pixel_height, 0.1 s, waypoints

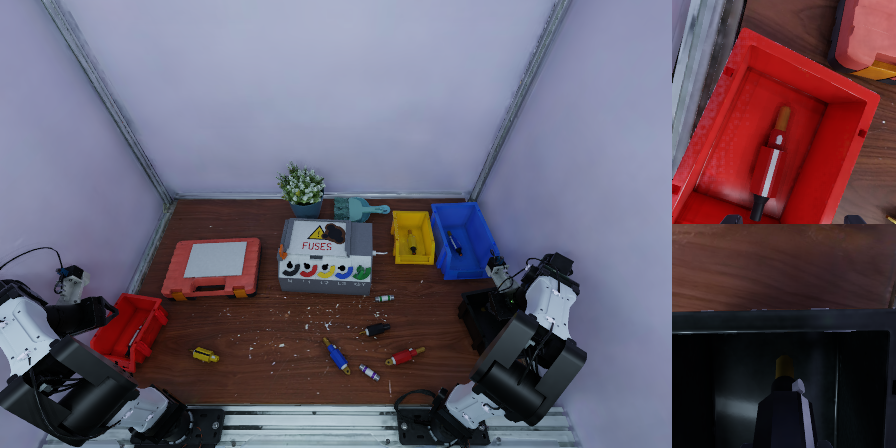R 412 781 368, -4 95 32, 99 -2 17, 26. L -559 716 319, 7 89 46, 95 -20 25, 45. Camera 877, -1 77 64, 100 1 0

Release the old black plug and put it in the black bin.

R494306087501500503488 L104316162501499500501
